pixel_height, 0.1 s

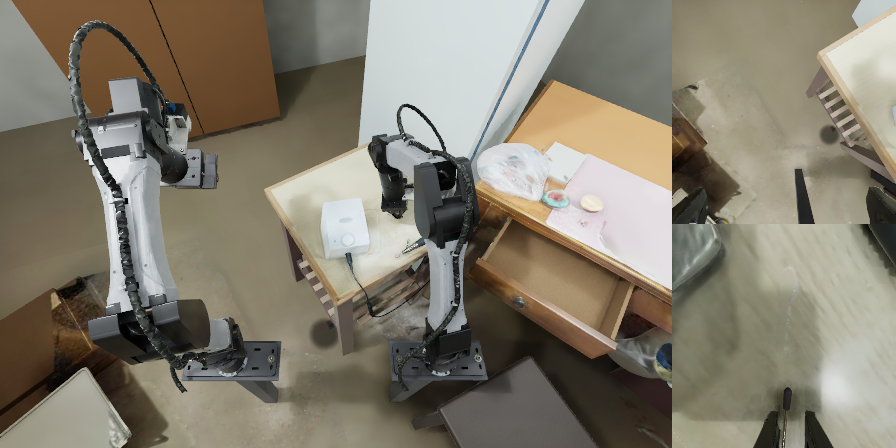R 181 812 561, 26 97 -4, -13 -1 -99, 17. L -278 527 445, -3 88 48, 100 3 2, 93. Camera 835, 1 84 54, 100 -1 0

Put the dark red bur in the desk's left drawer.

R399215010499502497501 L190178308500500500501
